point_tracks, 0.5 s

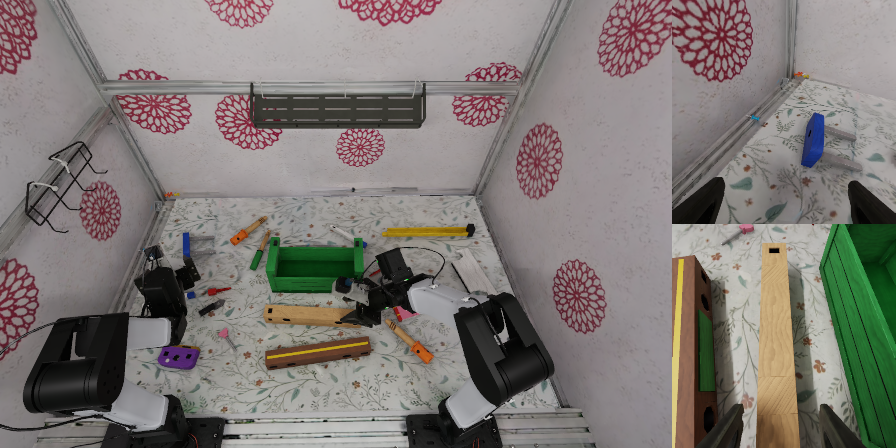R 26 219 868, -74 37 56, 9 -77 63, 55. L -453 112 901, -46 -46 76, 88 -35 31, 92. Camera 881, -1 -64 -77
0: (384.4, 297.2, 0.800)
1: (345.1, 322.7, 0.844)
2: (347.3, 295.5, 0.892)
10: (171.1, 293.7, 0.810)
11: (188.5, 257.9, 0.919)
12: (145.2, 274.3, 0.884)

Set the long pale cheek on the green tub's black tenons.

0: (380.1, 296.7, 0.803)
1: (341.1, 323.0, 0.843)
2: (342.4, 296.5, 0.890)
